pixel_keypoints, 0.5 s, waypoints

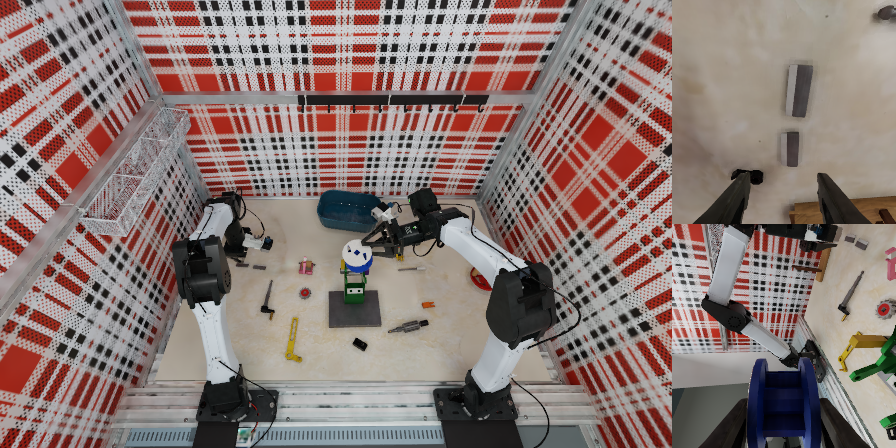R 82 59 771, -96 26 2, 16 50 85, 47. L -318 104 1001, 0 62 79, -6 79 -62, 48. Camera 895, 0 -64 -77

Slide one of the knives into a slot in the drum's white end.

R575515500530527507532539493 L399515500406558501410537495
